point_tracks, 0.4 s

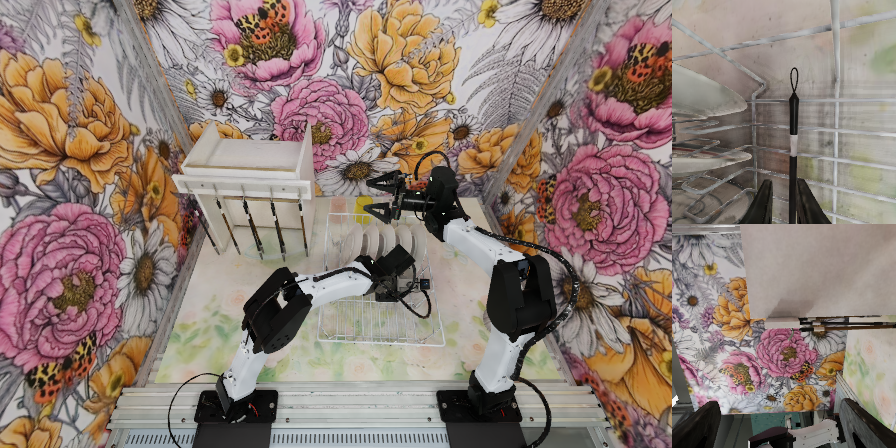R 88 -74 777, -99 -11 10, 0 67 75, 87. L 174 190 881, 38 29 88, -5 95 -30, 17. Camera 873, 0 -65 -76
0: (414.4, 200.7, 0.765)
1: (370.8, 180.8, 0.737)
2: (367.4, 210.2, 0.817)
10: (383.9, 281.7, 0.775)
11: (393.3, 292.6, 0.875)
12: (393.1, 280.2, 0.886)

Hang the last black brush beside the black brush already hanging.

0: (414.3, 200.7, 0.765)
1: (370.7, 180.9, 0.737)
2: (367.3, 210.2, 0.816)
10: (383.0, 283.5, 0.777)
11: (390.8, 295.5, 0.877)
12: (390.7, 283.0, 0.889)
